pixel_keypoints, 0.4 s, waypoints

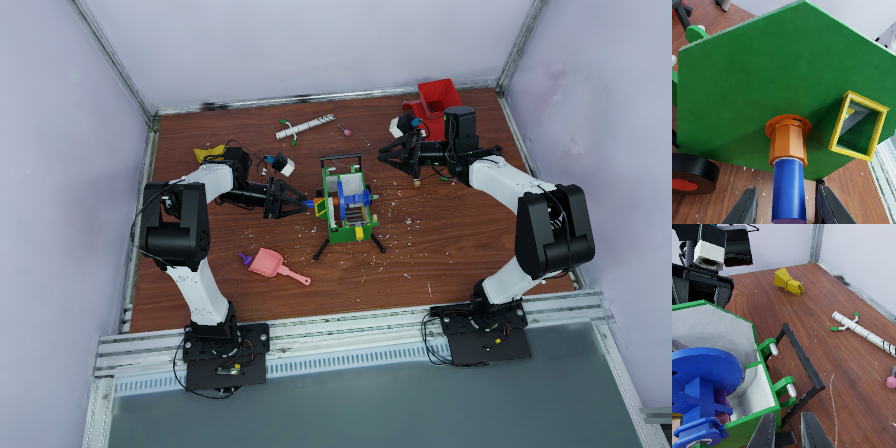R 114 -165 916, -91 -6 41, 26 -86 44, 14. L -85 -51 945, 96 17 24, 9 59 -80, 34. Camera 936, -2 -46 -89

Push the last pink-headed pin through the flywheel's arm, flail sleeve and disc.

R586376536539381556546365557 L413456498462480494462460500
